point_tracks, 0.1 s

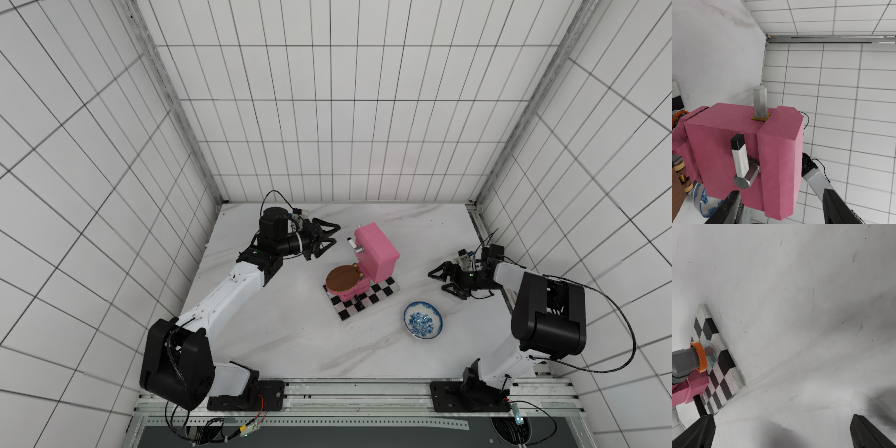R 348 194 921, -61 19 77, 68 62 39, 84. L -6 29 761, 86 -17 48, 23 -71 -66, 50. Camera 882, 0 -64 -76
0: (473.8, 280.2, 0.829)
1: (430.1, 272.8, 0.901)
2: (446.5, 289.3, 0.942)
10: (294.0, 243.1, 0.703)
11: (336.9, 225.6, 0.738)
12: (331.3, 242.8, 0.784)

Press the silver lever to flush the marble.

done
